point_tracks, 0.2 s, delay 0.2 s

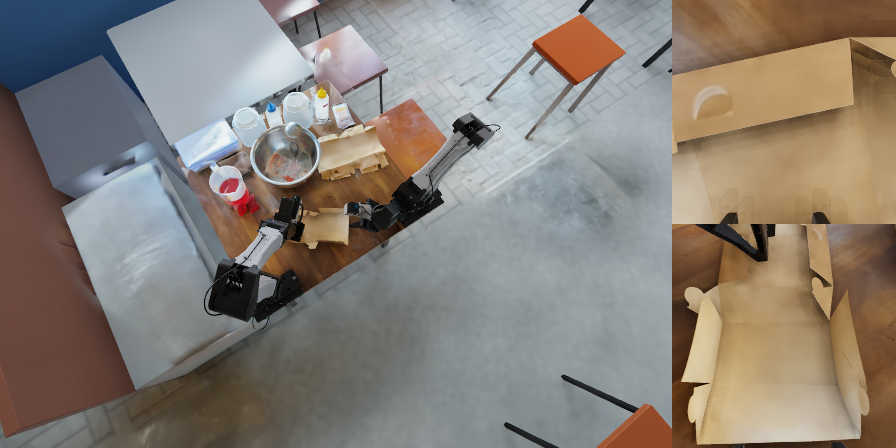R 57 -15 1094, -76 15 63, 5 -96 29, 40. L -158 16 1153, 4 -1 100, 96 27 -3, 36. Camera 1128, 0 -30 -95
0: (382.2, 213.7, 1.018)
1: (352.2, 228.0, 1.085)
2: (352.8, 211.3, 1.102)
10: (286.2, 229.4, 1.033)
11: (300.0, 230.5, 1.152)
12: (285.3, 226.3, 1.154)

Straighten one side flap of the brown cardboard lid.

10: (283.1, 227.6, 1.018)
11: (297.2, 233.9, 1.135)
12: (285.4, 224.3, 1.140)
